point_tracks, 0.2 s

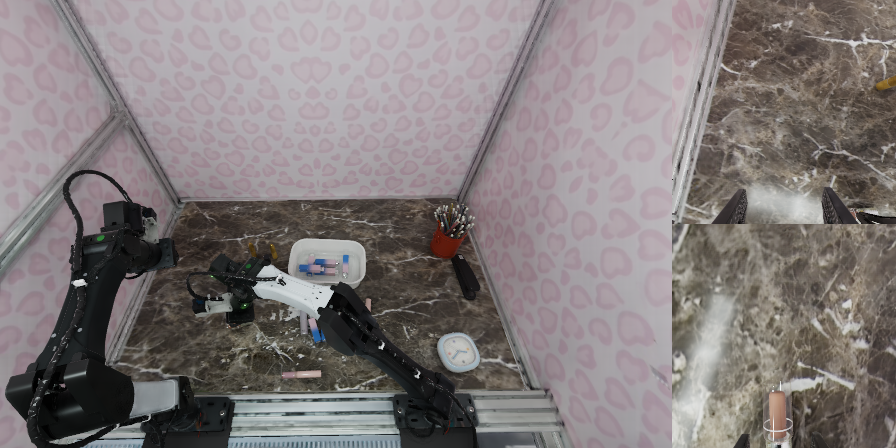R -292 268 852, -43 66 62, -27 -74 61, 37. L -443 90 776, -11 19 97, 97 -19 15, 47. Camera 885, 1 -64 -77
0: (243.6, 296.3, 0.778)
1: (234.3, 327.3, 0.834)
2: (233.1, 308.7, 0.869)
10: (141.6, 254.1, 0.659)
11: (179.2, 255.8, 0.781)
12: (151.9, 261.2, 0.771)

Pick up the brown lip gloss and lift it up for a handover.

0: (240.1, 302.4, 0.784)
1: (231.8, 331.4, 0.845)
2: (229.7, 312.2, 0.877)
10: (141.6, 254.0, 0.659)
11: (179.4, 255.8, 0.781)
12: (151.8, 261.3, 0.771)
